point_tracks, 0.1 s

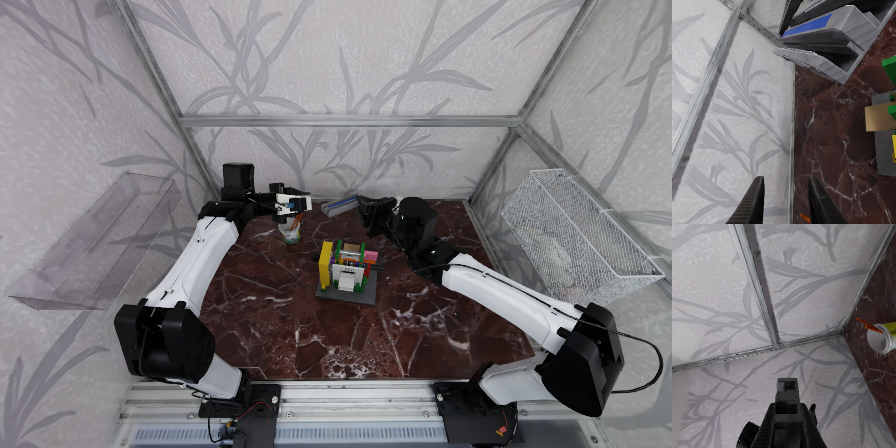R 65 -59 642, -56 -56 61, -9 78 63, 16. L -83 -64 664, 81 -13 58, 5 99 15, 31. Camera 800, 0 -64 -77
0: (392.3, 227.3, 0.569)
1: (361.7, 195.9, 0.631)
2: (359.7, 207.2, 0.654)
10: (262.8, 204.6, 0.595)
11: (306.4, 210.1, 0.668)
12: (305.0, 191.4, 0.660)

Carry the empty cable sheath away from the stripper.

0: (392.0, 225.4, 0.565)
1: (361.1, 196.1, 0.632)
2: (360.0, 202.4, 0.645)
10: (261.2, 207.9, 0.562)
11: (306.8, 209.7, 0.638)
12: (305.7, 190.0, 0.620)
